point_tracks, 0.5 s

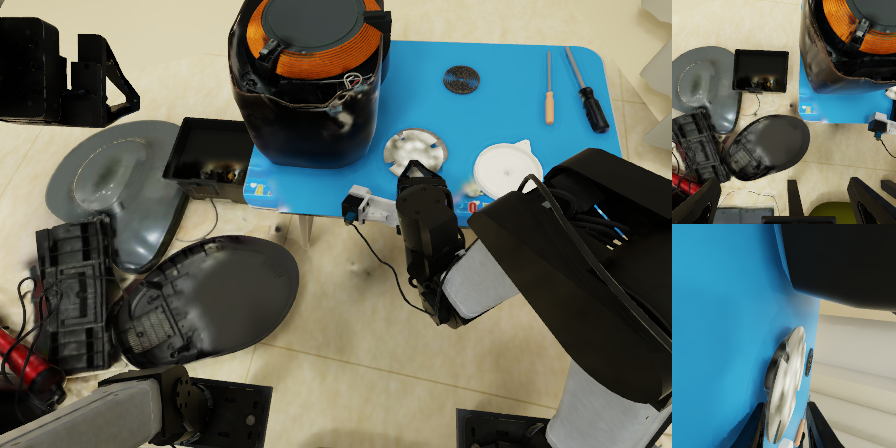R 127 -82 610, 4 -72 69, -6 -69 -72, 32. L -233 -113 336, 10 -9 99, 99 6 -10, 95. Camera 560, -6 -39 -92
0: (422.6, 227.1, 0.527)
1: (412.3, 185.9, 0.628)
2: (415.3, 161.0, 0.591)
10: (-83.0, 48.5, 0.218)
11: (138.3, 100.8, 0.331)
12: (20.9, 97.0, 0.342)

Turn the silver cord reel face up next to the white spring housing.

0: (425.1, 217.0, 0.507)
1: (414.2, 172.6, 0.603)
2: (416.1, 154.1, 0.577)
10: (-83.1, 48.5, 0.217)
11: (138.4, 100.8, 0.331)
12: (20.8, 97.0, 0.342)
